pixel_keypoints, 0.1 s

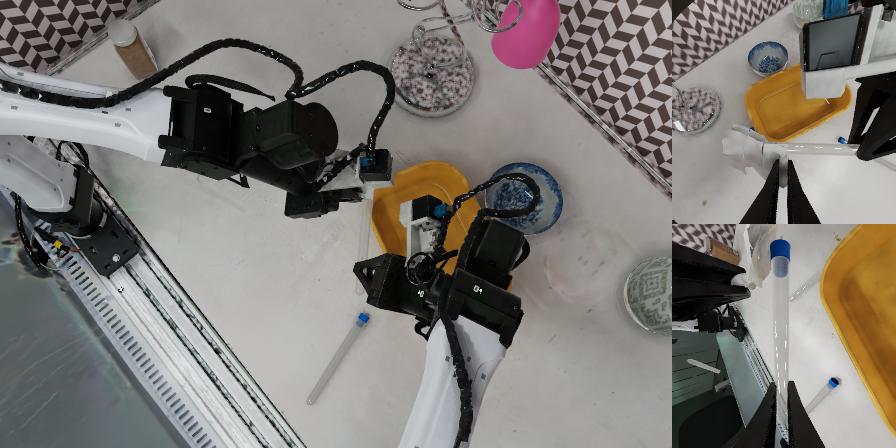R 40 62 763, -61 -18 77, 74 23 63, 12. L 23 -40 762, 66 24 71, -10 97 -24, 8. Camera 900, 0 -25 -97

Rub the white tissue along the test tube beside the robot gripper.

R595606500524567505535571495 L455457510518506512519481510
